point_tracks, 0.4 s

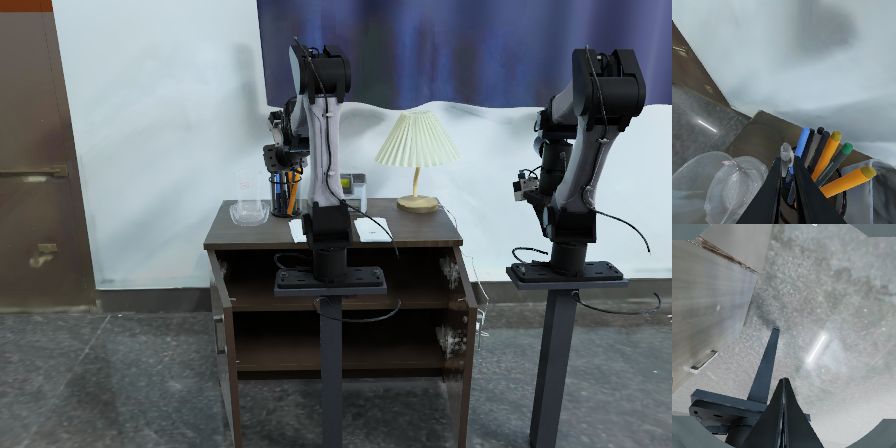R 457 16 1280, 0 94 35, 93 -13 35, 0. L -155 -151 1504, -42 15 90, 88 -17 44, 13. Camera 691, -1 -94 -35
0: (554.3, 177.9, 1.239)
1: (543.6, 232.1, 1.277)
2: (551.0, 230.8, 1.284)
10: (291.4, 152.7, 1.397)
11: (280.9, 163.9, 1.512)
12: (268.7, 165.5, 1.497)

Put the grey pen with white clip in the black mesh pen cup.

0: (554.3, 177.7, 1.239)
1: (543.5, 231.9, 1.277)
2: (550.9, 230.7, 1.284)
10: (290.9, 153.3, 1.397)
11: (279.6, 164.5, 1.511)
12: (268.4, 166.1, 1.497)
